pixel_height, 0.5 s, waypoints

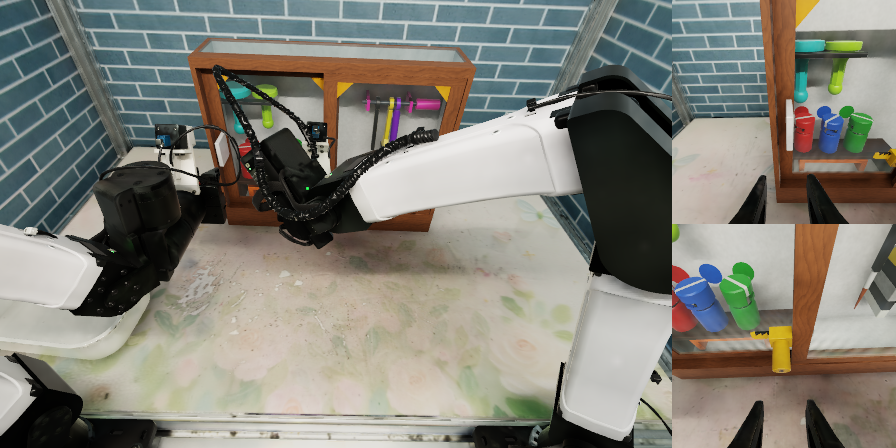R -25 364 471, 0 49 87, 100 4 -3, 30. L -201 324 464, 2 8 100, 100 -1 -2, 31. Camera 522, 2 68 74, 100 -3 0

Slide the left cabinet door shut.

R315194158500500500499 L206175196500500500499
